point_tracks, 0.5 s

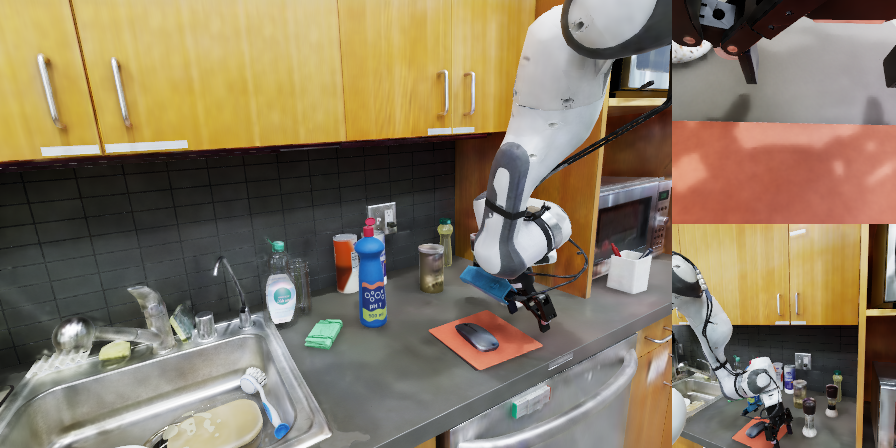R 462 233 776, 41 87 27, 25 18 -95, 87. Camera 441, -8 -97 -21
0: (516.4, 279.8, 0.743)
1: (511.9, 311.5, 0.827)
2: (548.6, 332.4, 0.725)

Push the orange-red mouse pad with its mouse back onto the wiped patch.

0: (516.7, 286.4, 0.748)
1: (512.2, 317.6, 0.831)
2: (548.9, 338.7, 0.729)
